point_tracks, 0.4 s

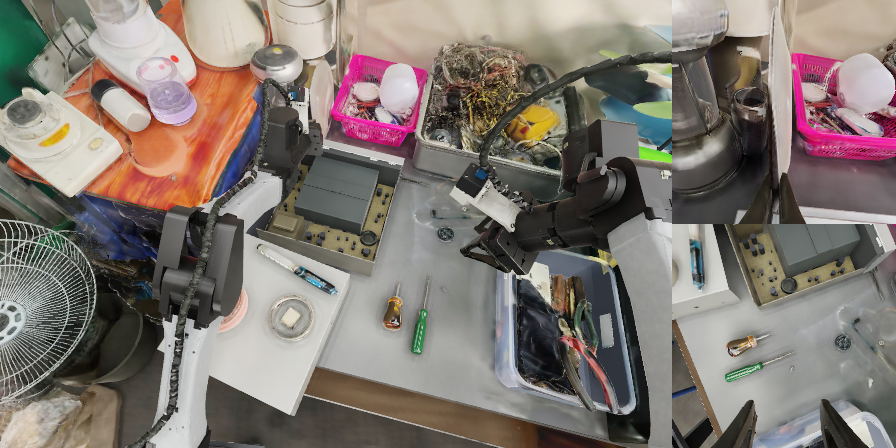R 214 25 524, -40 19 90, 61 -68 41, 47. L -58 -236 805, 27 -64 72, 96 15 -22, 7. Camera 699, 1 -51 -86
0: (551.2, 226.6, 0.416)
1: (465.9, 256.3, 0.510)
2: (485.0, 225.6, 0.538)
10: (293.3, 148.2, 0.719)
11: (316.9, 124.3, 0.802)
12: (306.2, 123.3, 0.808)

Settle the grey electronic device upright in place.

0: (551.4, 226.4, 0.416)
1: (466.0, 256.2, 0.510)
2: (485.2, 225.5, 0.538)
10: (291.3, 149.4, 0.718)
11: (314.0, 125.3, 0.803)
12: (305.5, 124.5, 0.807)
